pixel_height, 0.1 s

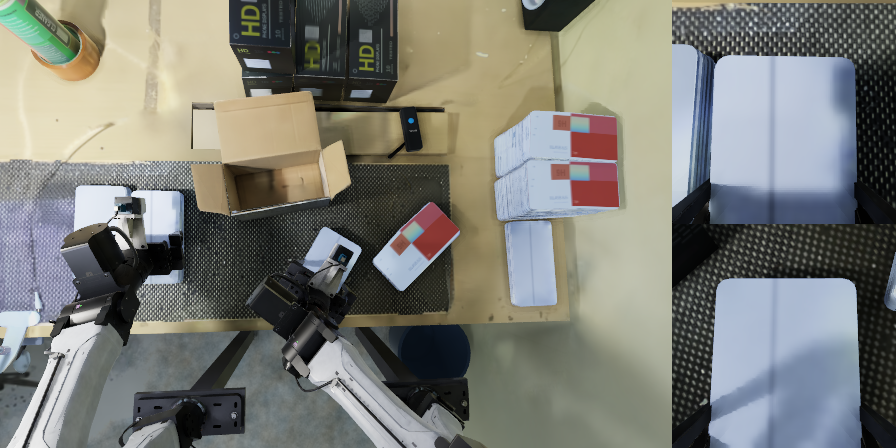R 38 737 -39, 18 88 43, 87 6 -49, 92. L -289 739 40, -2 86 51, 100 1 3, 90. Camera 769, 9 99 9, 100 -9 0

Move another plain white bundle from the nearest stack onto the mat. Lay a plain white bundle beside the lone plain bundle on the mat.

R324273026503502491459 L156235024499501499459
